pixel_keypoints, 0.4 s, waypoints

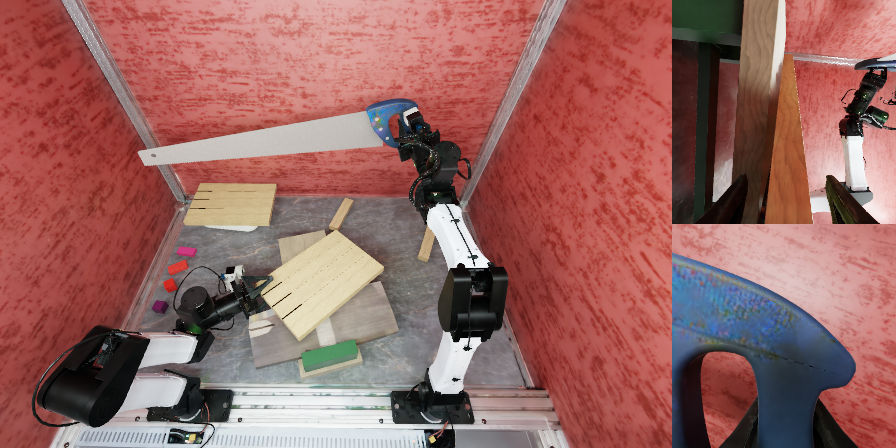R 182 -264 761, -28 -90 34, 91 -36 -20, 28. L -179 168 805, 84 -38 38, -1 -72 -69, 53. Camera 885, 0 -64 -77

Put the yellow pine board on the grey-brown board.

R588404500566350497574345504 L391624498431578492437603501
